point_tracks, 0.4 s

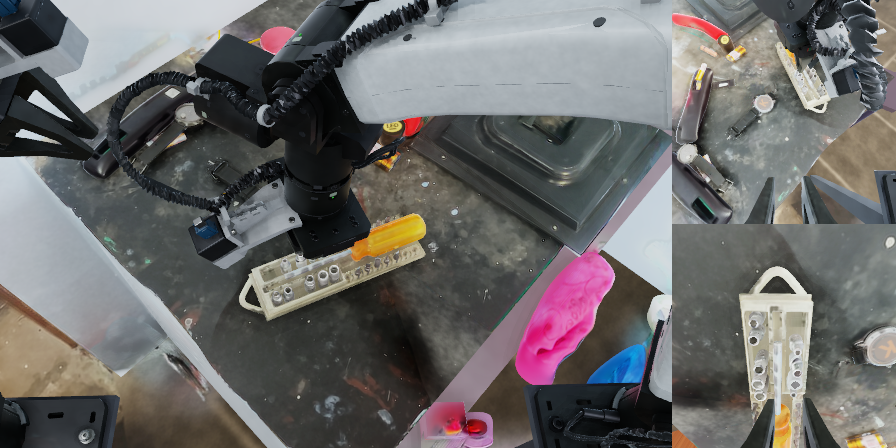R -25 19 559, -8 51 86, -42 -80 43, 20. L -223 -74 469, 70 35 62, 2 86 -51, 19. Camera 569, 2 -50 -87
0: (318.3, 174.0, 0.456)
1: (319.9, 258.0, 0.550)
2: (304.5, 226.8, 0.567)
10: (-83.0, 64.4, 0.394)
11: (74.9, 156.6, 0.459)
12: (84.9, 121.3, 0.479)

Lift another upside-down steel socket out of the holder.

0: (315.0, 176.4, 0.465)
1: (319.6, 254.9, 0.562)
2: (305.2, 224.4, 0.578)
10: (-83.1, 64.3, 0.394)
11: (74.8, 156.9, 0.458)
12: (85.0, 120.9, 0.479)
